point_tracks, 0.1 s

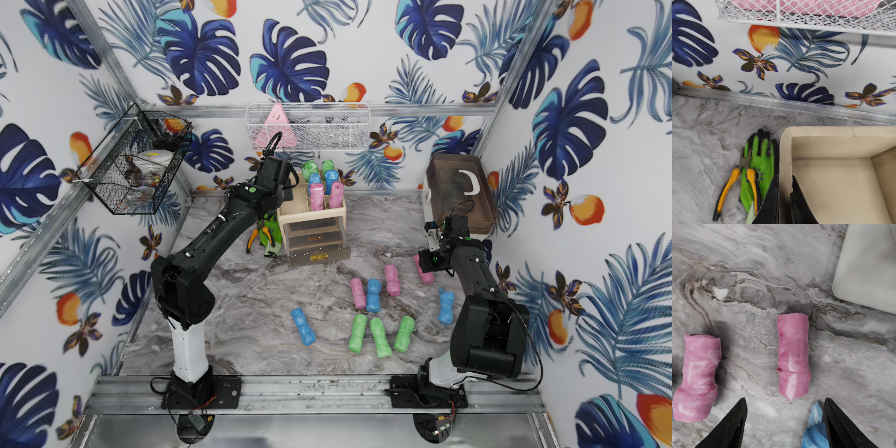R 299 123 898, -4 26 97, 99 -13 8, 57. L -188 -115 876, -15 -27 95, 98 -14 11, 8. Camera 886, 0 -62 -78
0: (445.3, 257.2, 0.782)
1: (418.0, 264.3, 0.895)
2: (441.3, 260.8, 0.901)
10: (273.3, 193.5, 0.762)
11: (280.2, 186.4, 0.877)
12: (271.2, 187.5, 0.874)

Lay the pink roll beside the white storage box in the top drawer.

0: (446.7, 257.9, 0.786)
1: (419.0, 267.2, 0.896)
2: (441.7, 263.6, 0.904)
10: (273.3, 193.5, 0.762)
11: (278.9, 186.6, 0.877)
12: (272.5, 187.4, 0.874)
